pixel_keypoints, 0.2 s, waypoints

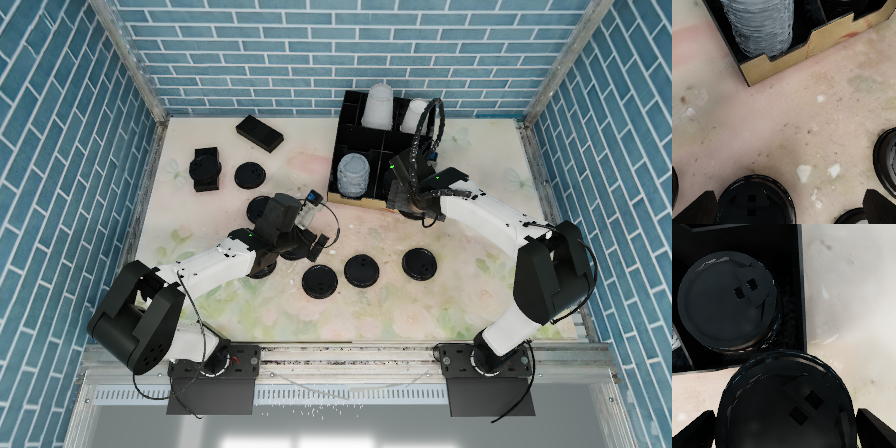R 196 -53 959, 10 1 99, 96 24 -10, 91. L -62 13 949, 42 -14 90, 78 56 -28, 94. Camera 936, 1 -47 -88

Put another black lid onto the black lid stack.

R577450503554449504595465500 L436528496485536493448491495
